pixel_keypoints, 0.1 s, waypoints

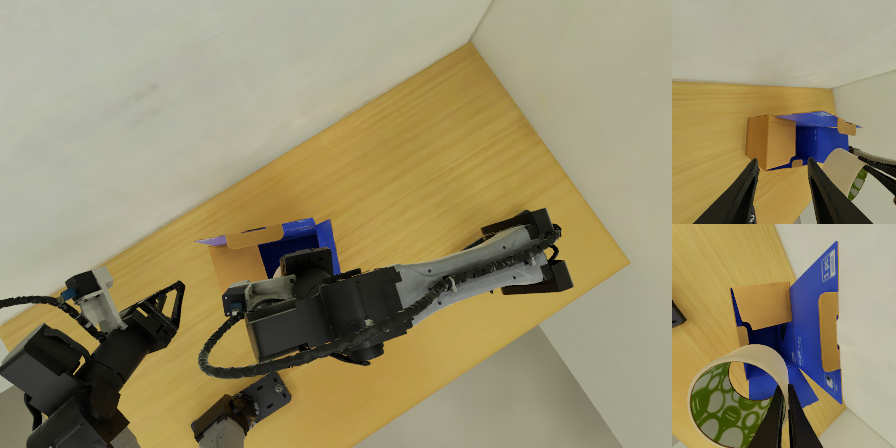R -64 70 664, -37 -19 91, -9 -97 -23, 7. L -256 106 675, 29 -61 74, 74 -35 -58, 51. Camera 949, 0 -12 -99

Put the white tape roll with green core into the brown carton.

R482602507456569503455550505 L282701499345596502322612498
